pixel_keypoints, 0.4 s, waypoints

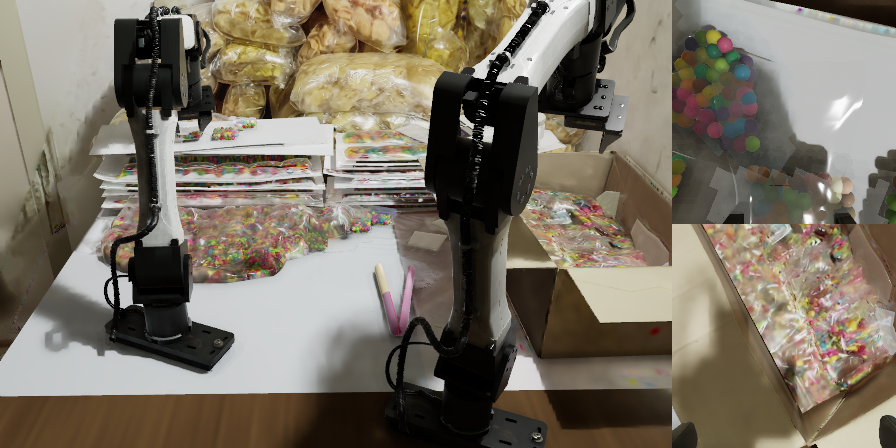R 319 -118 899, 21 56 80, 91 18 -37, 94. L -300 -191 1322, -13 60 79, 96 -13 25, 40. Camera 642, 0 -88 -48

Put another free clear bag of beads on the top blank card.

R734278500 L351294498367359498341363499
